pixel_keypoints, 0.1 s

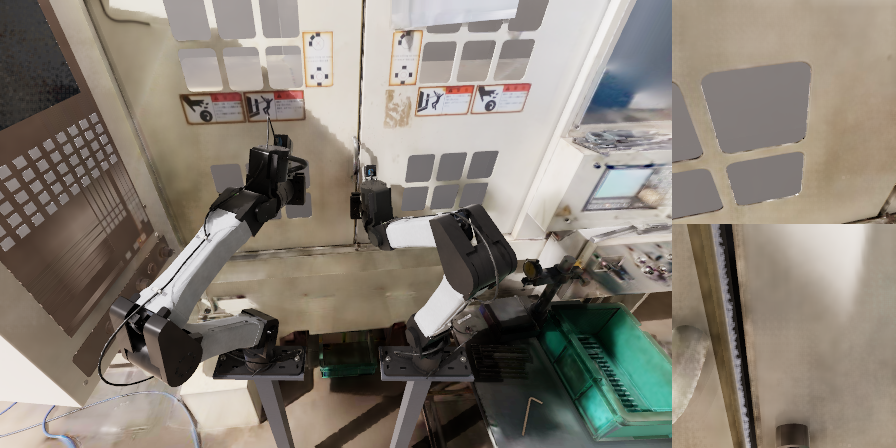R 84 -84 958, -6 -46 88, 100 -5 5, 45. L -109 -101 793, 11 -32 94, 99 6 -9, 45. Camera 903, -1 -78 -63

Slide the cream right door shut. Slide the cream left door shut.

R535487499515462499540459501 L441454500469438500441436500
